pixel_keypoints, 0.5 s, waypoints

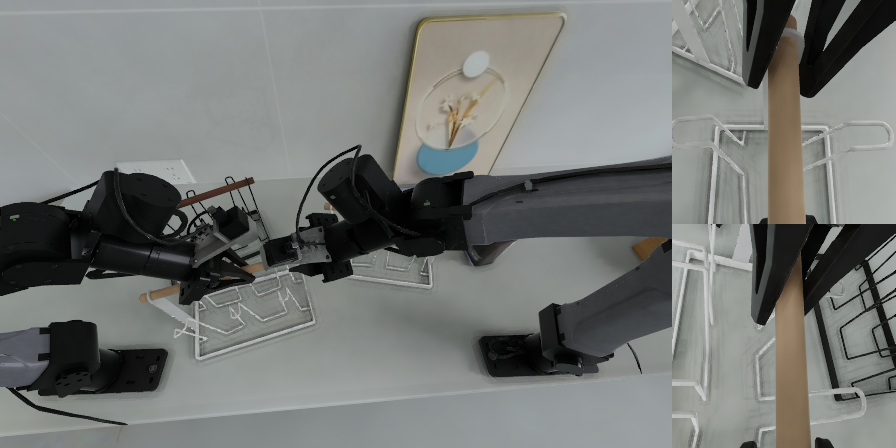R -72 60 451, -77 33 54, -27 -94 19, 27. L -149 83 442, 69 31 66, 30 70 -65, 14. Camera 568, 0 -59 -81

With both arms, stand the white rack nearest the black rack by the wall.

R515499419456544440454527429 L316528414405570432404554415
